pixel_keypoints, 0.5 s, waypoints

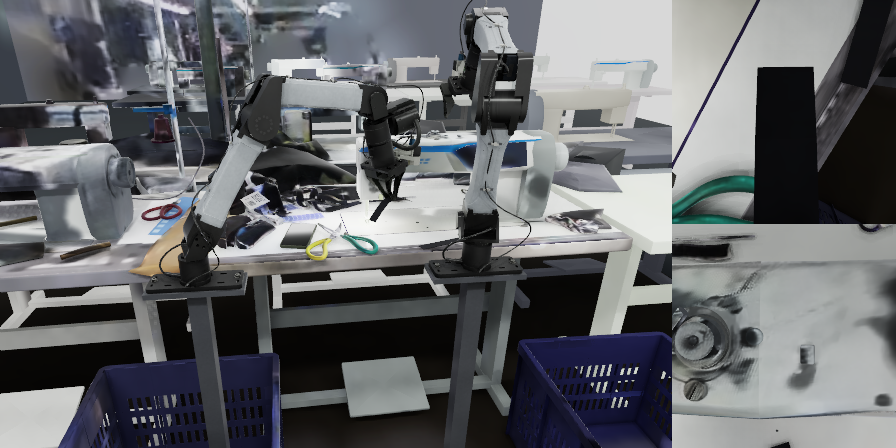R 326 -286 1203, -3 62 78, 99 -6 9, 85. L 132 -71 1141, 24 84 49, 61 26 -75, 20. Camera 510, -1 -92 -38

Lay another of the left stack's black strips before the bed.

R638274500605336500647333500 L581433553597495552590488549
